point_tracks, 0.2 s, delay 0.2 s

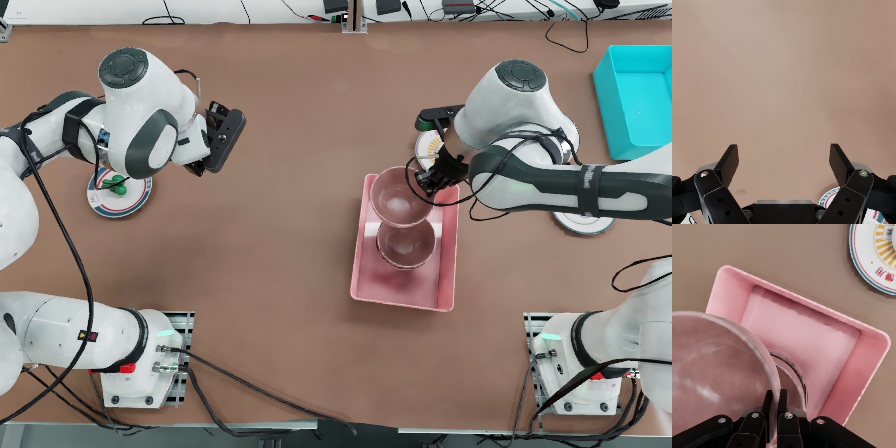R 210 -73 889, -15 37 92, 96 -18 23, 7. L -256 -163 897, 10 15 98, -45 89 -9, 88. Camera 1046, -2 -32 -95
0: (454.0, 162.9, 0.779)
1: (425.7, 191.8, 0.886)
2: (436.9, 189.7, 0.893)
10: (197.2, 130.1, 0.779)
11: (209.4, 171.9, 0.892)
12: (232.4, 129.5, 0.901)

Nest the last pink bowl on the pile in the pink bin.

0: (464.9, 184.1, 0.772)
1: (436.6, 211.5, 0.878)
2: (444.3, 208.9, 0.884)
10: (197.0, 130.2, 0.779)
11: (209.3, 172.0, 0.892)
12: (232.4, 129.5, 0.901)
